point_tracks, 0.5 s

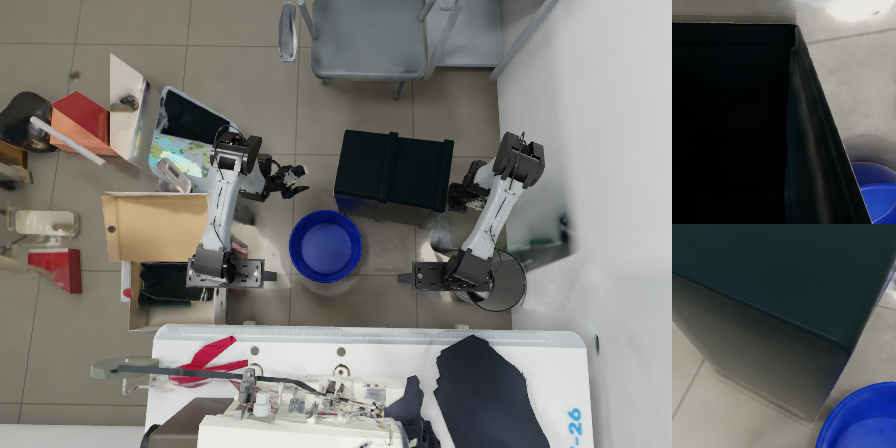R -117 -157 1280, 79 -15 60, 30 94 -16, 56. L 423 -77 1314, -9 17 98, -17 97 -19, 0. Camera 1705, 0 -16 -99
0: (274.5, 183.5, 1.208)
1: (300.9, 171.4, 1.286)
2: (306.9, 190.5, 1.274)
10: (463.7, 195.3, 1.196)
11: (449.2, 206.0, 1.312)
12: (449.8, 200.9, 1.316)

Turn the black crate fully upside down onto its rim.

0: (274.5, 183.5, 1.208)
1: (301.0, 171.2, 1.286)
2: (307.0, 190.6, 1.273)
10: (448.6, 191.6, 1.191)
11: (433.2, 201.0, 1.307)
12: (434.3, 195.9, 1.310)
